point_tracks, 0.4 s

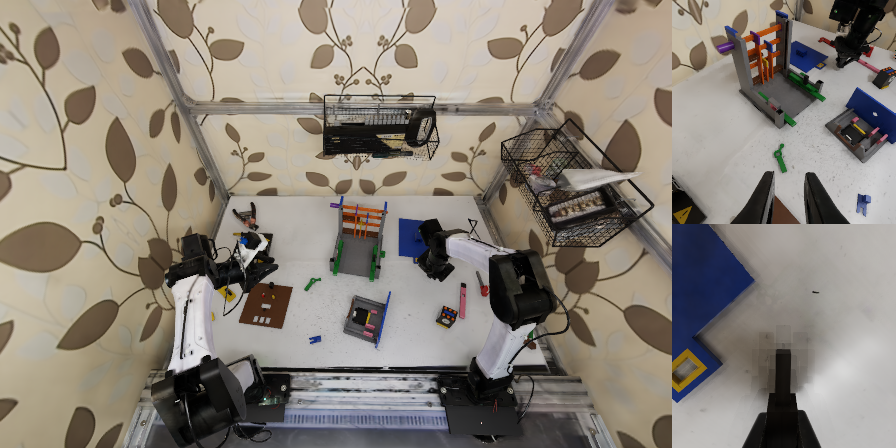R 333 171 965, 16 50 85, 65 59 -47, 15. L -173 108 745, 76 -10 65, 56 61 -56, 22. Camera 889, -1 -63 -78
0: (437.0, 259.7, 0.863)
1: (427.7, 270.0, 0.973)
2: (435.9, 276.8, 0.956)
10: (226.1, 273.6, 0.668)
11: (274.8, 269.7, 0.733)
12: (268.1, 258.8, 0.757)

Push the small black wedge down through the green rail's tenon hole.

0: (436.8, 256.5, 0.829)
1: (429.0, 268.0, 0.937)
2: (434.4, 271.4, 0.929)
10: (244.8, 244.6, 0.689)
11: (291.7, 253.5, 0.737)
12: (288.0, 243.4, 0.767)
